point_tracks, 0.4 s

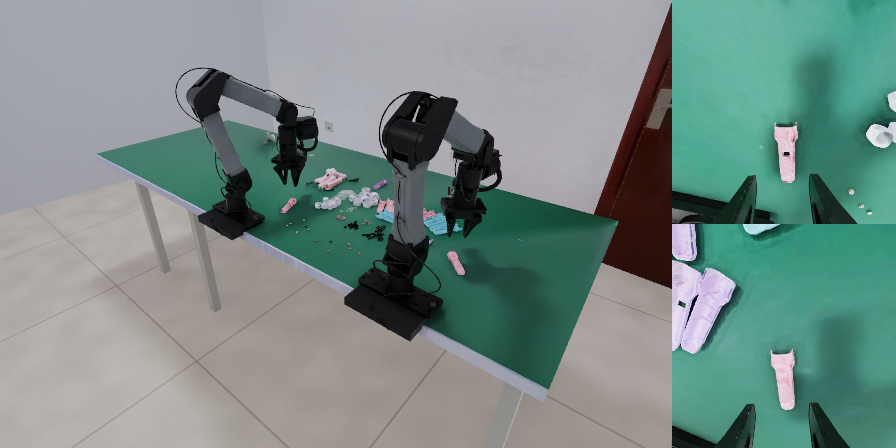R 322 23 1024, 0 85 53, 100 2 -3, 39. L -155 -143 1323, 0 86 52, 93 18 -31, 39. Camera 618, -1 -86 -50
0: (465.7, 192.2, 0.961)
1: (446.3, 232.5, 1.025)
2: (468.8, 232.9, 1.023)
10: (288.3, 148.7, 1.261)
11: (298.4, 183.6, 1.314)
12: (282.9, 181.0, 1.332)

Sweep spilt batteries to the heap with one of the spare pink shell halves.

0: (463.2, 198.6, 0.974)
1: (445.1, 239.3, 1.033)
2: (466.5, 238.8, 1.035)
10: (289.3, 153.9, 1.271)
11: (299.2, 188.6, 1.321)
12: (283.9, 186.4, 1.338)
